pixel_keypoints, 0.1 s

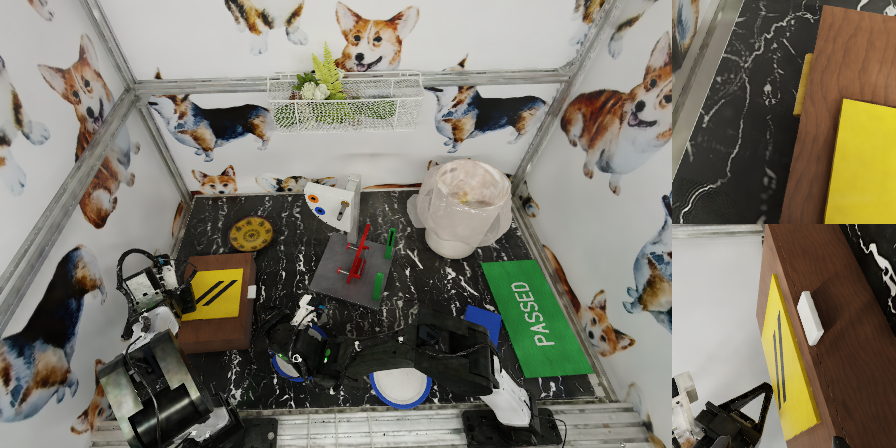R -169 214 825, -62 -35 70, 21 78 59, 41. L -403 183 897, -19 -4 98, 96 -22 18, 0. Camera 894, -1 -63 -77

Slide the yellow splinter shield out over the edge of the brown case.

R456679500425620498434647502 L339625499356606500348609500
